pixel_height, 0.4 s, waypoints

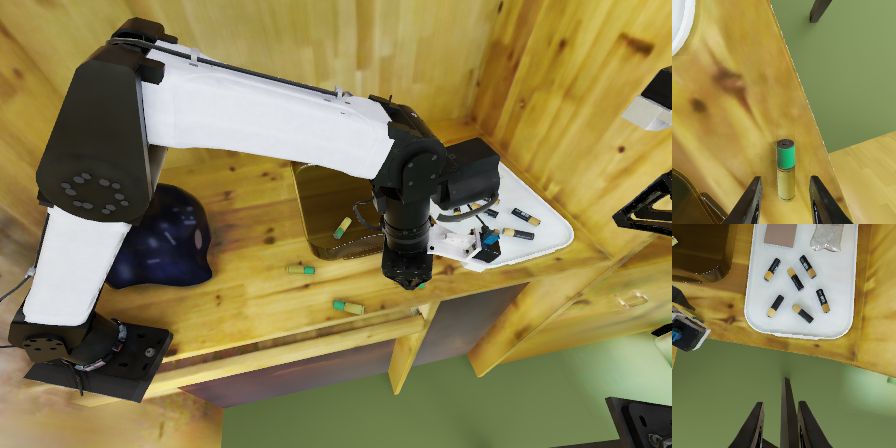R 303 243 206, -17 87 46, 94 0 35, 26. L 89 409 241, 14 99 -3, -21 0 -98, 36. Camera 439, -6 75 66, 100 7 0

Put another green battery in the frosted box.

R638213197500500500501 L409278018500498500501
